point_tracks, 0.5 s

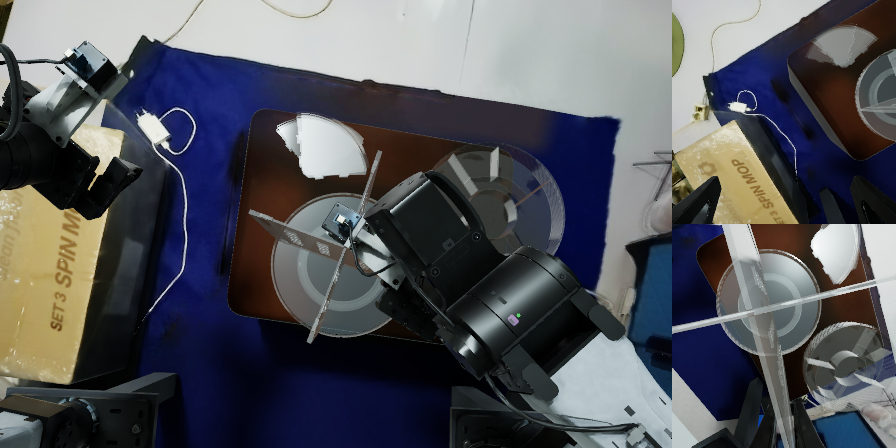R 78 51 556, -15 -2 99, 54 -84 7, 14. L -264 -87 552, 21 -22 95, 76 64 -3, 95. Camera 835, 0 -16 -99
0: (444.3, 283.9, 0.438)
1: (397.1, 281.7, 0.555)
2: (413.2, 256.1, 0.557)
10: (9.2, 155.4, 0.438)
11: (138.6, 179.3, 0.550)
12: (61.5, 113.6, 0.553)

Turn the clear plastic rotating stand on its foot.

0: (449.7, 255.4, 0.438)
1: (409.8, 261.8, 0.557)
2: (416.6, 233.4, 0.557)
10: (90.4, 133.4, 0.488)
11: (190.6, 176.2, 0.599)
12: (141.9, 97.2, 0.604)
